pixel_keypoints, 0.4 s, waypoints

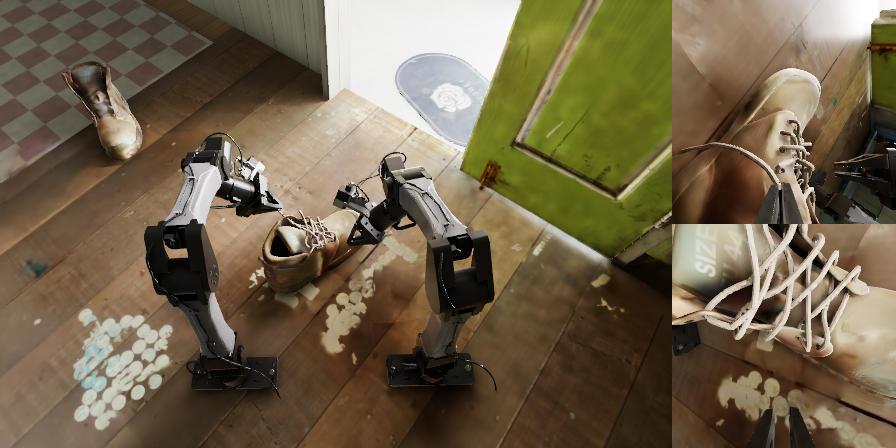R 40 37 967, -62 50 61, 36 -50 78, 13. L -148 -46 994, 71 26 66, 69 -47 -55, 3. Camera 1008, -3 -51 -86

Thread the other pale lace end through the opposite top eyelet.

R550485500514527503518518497 L399451505443472505439477501
